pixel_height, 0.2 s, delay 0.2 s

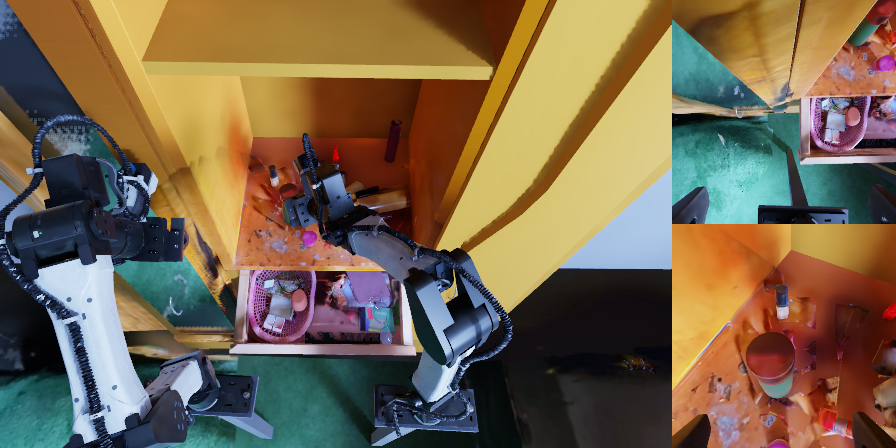R -61 726 540, -43 57 70, 86 3 50, 82. L -297 576 336, 2 87 50, 100 -1 -3, 94. Camera 895, 1 84 54, 100 -2 0

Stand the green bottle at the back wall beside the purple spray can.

R300196163503496498501 L156239319
